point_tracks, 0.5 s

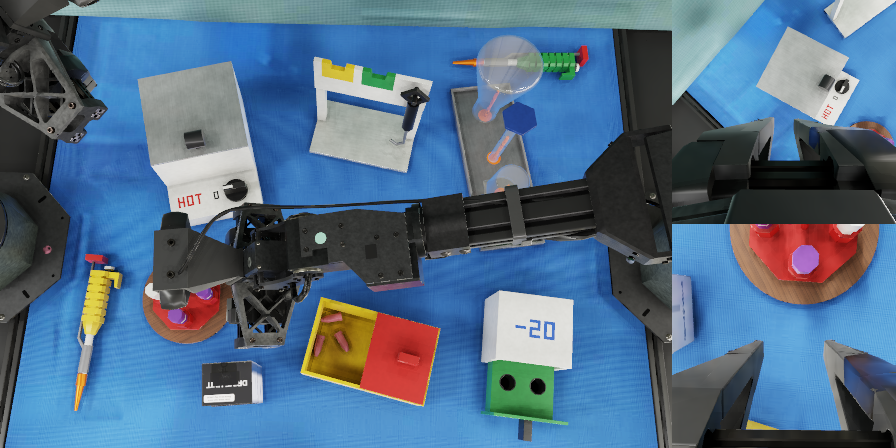R -115 74 710, -43 27 86, -6 -96 27, 32. L -256 -150 609, 24 -7 97, 66 74 -12, 16. Camera 819, 1 -27 -96
0: (273.2, 265.3, 0.607)
1: (238.2, 309.1, 0.703)
2: (237.6, 265.0, 0.717)
10: (-14.0, 50.3, 0.493)
11: (92.6, 88.3, 0.607)
12: (70.8, 62.9, 0.611)

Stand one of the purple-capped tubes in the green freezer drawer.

0: (255.1, 250.8, 0.625)
1: (221.0, 302.5, 0.715)
2: (215.1, 259.2, 0.729)
10: (-13.8, 50.3, 0.493)
11: (92.6, 88.3, 0.607)
12: (71.0, 63.0, 0.611)
